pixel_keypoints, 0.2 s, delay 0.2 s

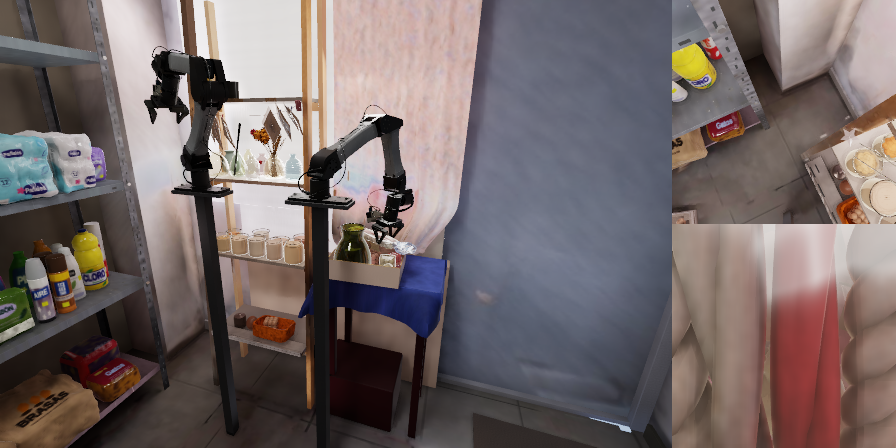R 206 62 1377, -13 92 38, 69 -18 70, 91. L -658 -399 1279, -44 63 64, 69 -22 69, 92. Camera 260, 0 -95 -31

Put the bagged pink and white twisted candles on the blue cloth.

R569474469555519481575514457 L335305500346346500316346500
